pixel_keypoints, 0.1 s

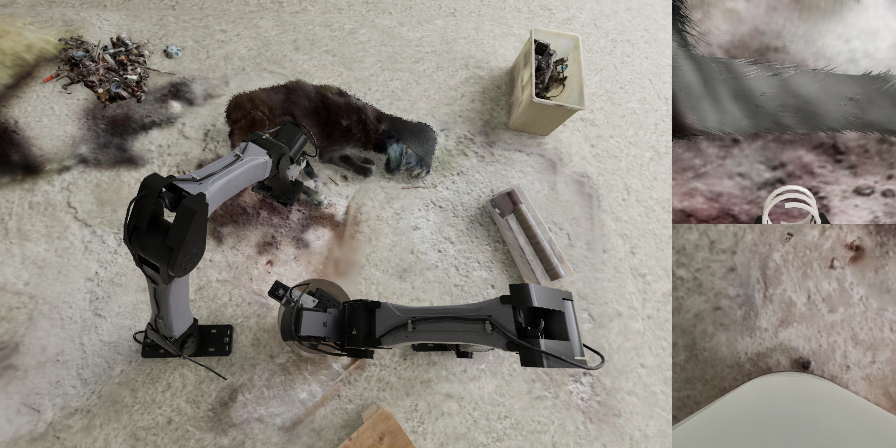R -78 190 712, -49 4 87, 51 -80 32, 29. L -137 -66 856, -1 30 95, 90 41 -12, 21. Camera 818, 4 -34 -94

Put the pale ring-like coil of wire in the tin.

R490645500458644498472611501 L438427460452461468440453466
